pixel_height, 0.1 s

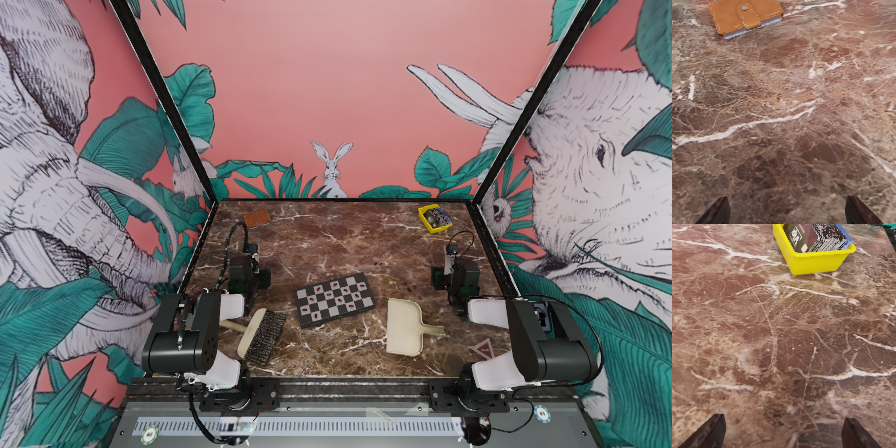R 372 805 484, 9 54 83, 99 -12 -3, 66. L -266 813 485, -4 59 80, 100 7 0, 66. Camera 874, 0 76 65, 100 0 0

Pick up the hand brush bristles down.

R443277092492457507499 L250285080465474485499
